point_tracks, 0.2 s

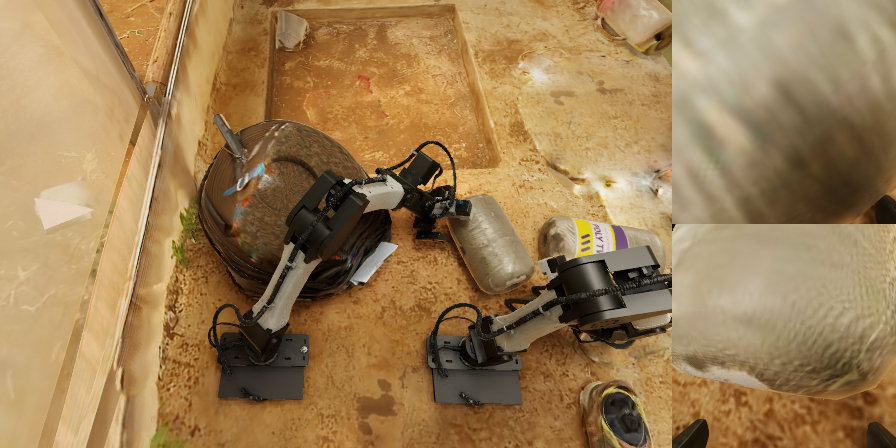R 423 164 934, -53 -16 84, 85 -20 49, 94. L 286 -1 1039, 76 41 50, -31 91 -27, 94. Camera 957, -2 -48 -88
0: (577.5, 315.2, 0.834)
1: (507.4, 304.3, 0.906)
2: (539.0, 289.7, 0.963)
10: (418.2, 202.6, 0.979)
11: (444.7, 244.4, 1.023)
12: (455.4, 203.0, 1.054)

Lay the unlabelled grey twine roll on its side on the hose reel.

0: (570.3, 317.4, 0.843)
1: (501.2, 306.4, 0.913)
2: (532.2, 291.6, 0.971)
10: (416.4, 201.5, 0.987)
11: (443.0, 243.7, 1.028)
12: (450.8, 203.4, 1.068)
